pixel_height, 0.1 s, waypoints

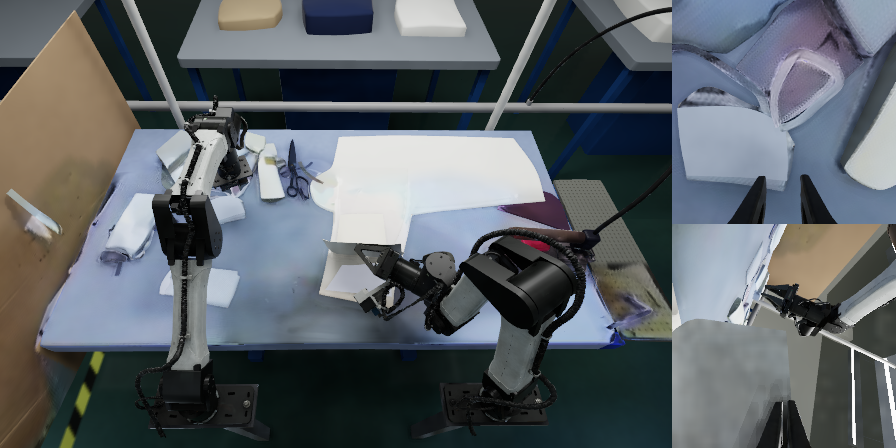R 64 700 405, -85 0 53, -24 -89 -38, 4. L -270 758 633, -10 98 16, 89 2 45, 24. Camera 825, 1 83 56, 100 -1 0

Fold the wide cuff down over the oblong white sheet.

R360250127499499501496 L234188067501500499501
